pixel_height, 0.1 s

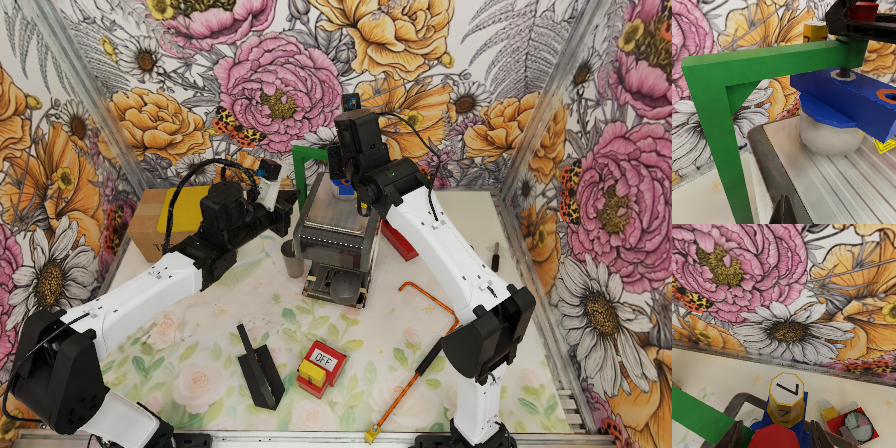R 22 490 602, -14 42 90, 99 -1 15, 37. L -89 568 548, 62 18 76, 78 0 -63, 0. Camera 883, 0 77 64, 100 1 0

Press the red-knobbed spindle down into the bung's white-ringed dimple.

R349149395500500500499 L295195315500500500500
